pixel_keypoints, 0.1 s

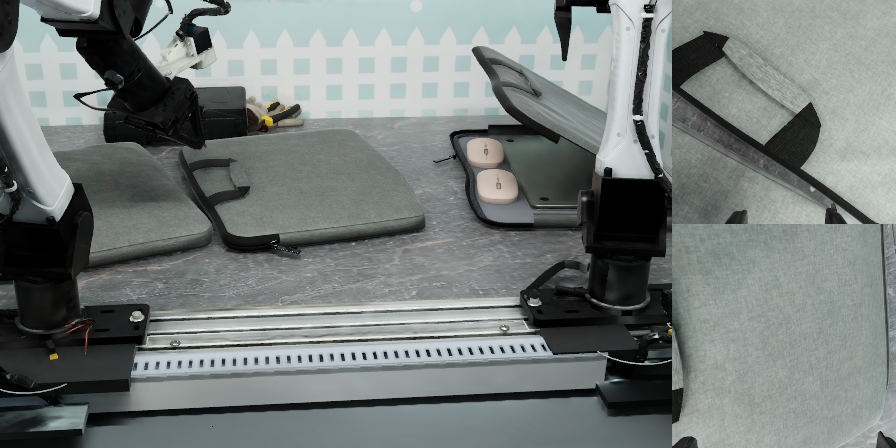R 358 -238 1259, 4 83 55, 98 6 -17, 78. L -194 -112 1179, 39 52 76, 78 24 -57, 36. Camera 502, 0 -91 -40

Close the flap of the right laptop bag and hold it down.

R755138520708259510776264518 L356270543420359540388344542
